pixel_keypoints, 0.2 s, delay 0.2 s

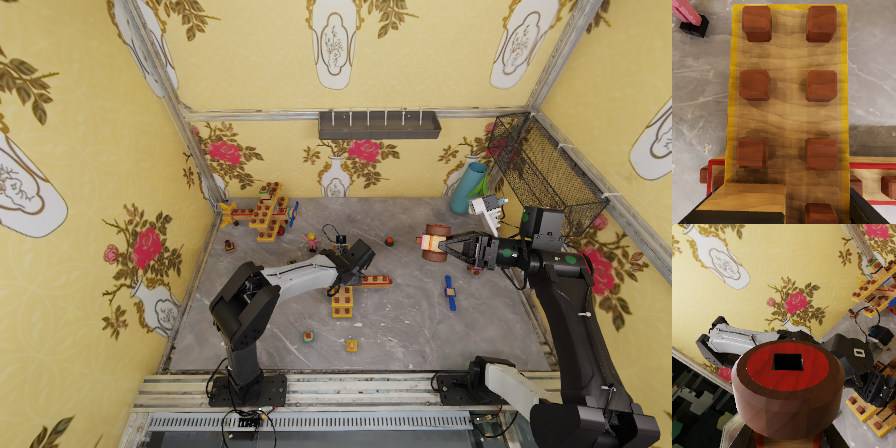R 232 44 598, -98 -11 19, 20 -10 97, 31. L 17 162 899, -1 17 99, 100 -1 1, 66. Camera 882, -2 -65 -76

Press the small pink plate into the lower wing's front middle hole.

R667541500608532525606529476 L506575499512574498500575500
